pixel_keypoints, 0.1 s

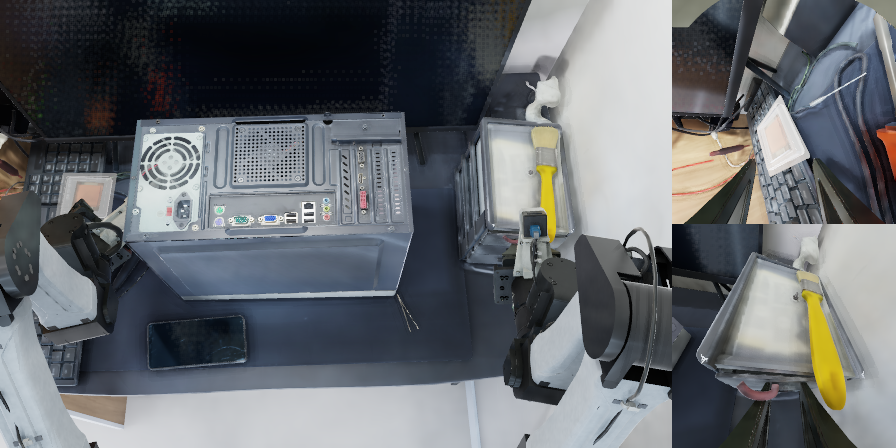R 281 33 873, 15 -60 79, 97 -5 -22, 30. L -393 -11 960, -28 -54 79, 51 62 60, 61. Camera 952, 0 -38 -93

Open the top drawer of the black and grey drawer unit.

R700646467676569480705567482 L261550514281510512247466516
